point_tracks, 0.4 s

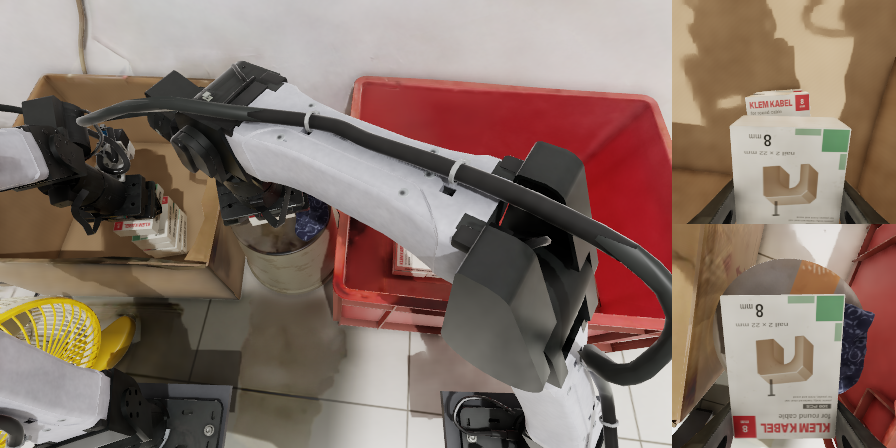R -96 -25 529, -2 21 98, 97 -22 6, 65. L -350 -25 639, -2 19 98, 100 -9 3, 65. Camera 730, 0 -43 -90
0: (252.7, 179.6, 0.411)
1: (241.0, 212.9, 0.526)
2: (298.5, 200.4, 0.531)
10: (93.9, 191.1, 0.521)
11: (161.7, 208.0, 0.641)
12: (112.7, 212.2, 0.638)

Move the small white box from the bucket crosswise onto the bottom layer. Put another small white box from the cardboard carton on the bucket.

0: (275.9, 126.4, 0.348)
1: (254.7, 171.1, 0.461)
2: (311.4, 160.5, 0.470)
10: (84.8, 169.9, 0.483)
11: (154.2, 189.0, 0.604)
12: (109.0, 193.3, 0.600)
